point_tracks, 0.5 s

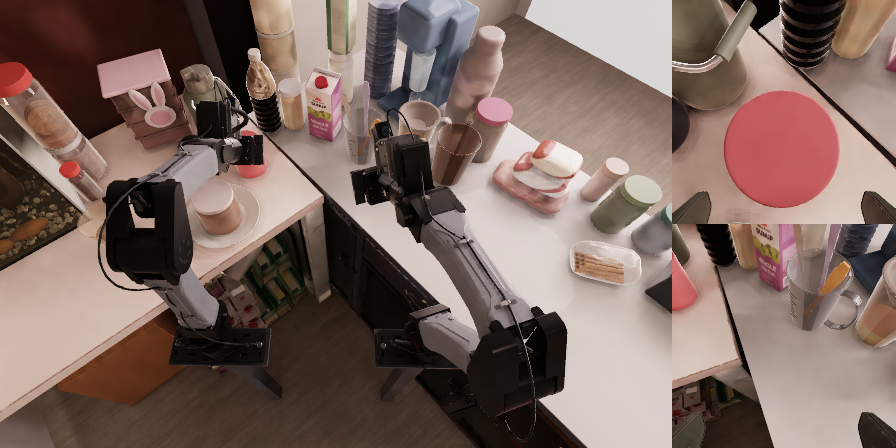R 85 -107 805, -24 -35 91, 95 -27 14, 92. L -236 -188 953, 3 -23 97, 100 2 -3, 91. Camera 849, -1 -51 -86
0: (398.5, 188.1, 0.696)
1: (351.3, 179.6, 0.797)
2: (401.4, 166.3, 0.813)
10: (226.0, 150.9, 0.837)
11: (263.1, 148.8, 0.952)
12: (218.8, 148.1, 0.955)

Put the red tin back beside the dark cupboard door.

0: (398.8, 188.5, 0.698)
1: (351.7, 180.2, 0.799)
2: (401.8, 166.9, 0.815)
10: (227.5, 149.7, 0.851)
11: (263.9, 147.7, 0.966)
12: (219.7, 146.7, 0.969)
